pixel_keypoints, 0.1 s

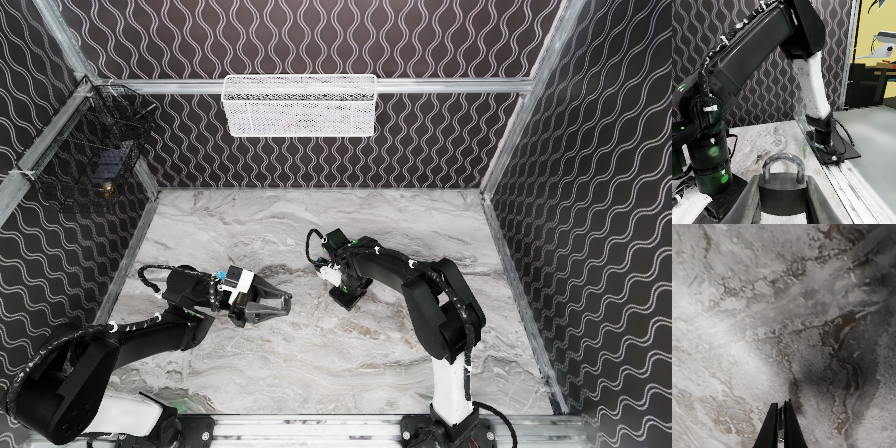R 33 204 940, -5 58 82, 65 -60 47, 5. L -107 160 702, 98 10 -16, -17 80 -57, 32. Camera 892, 0 -63 -78

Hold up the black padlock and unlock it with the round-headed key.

R518593509515630505519623501 L391607500445627513448612487
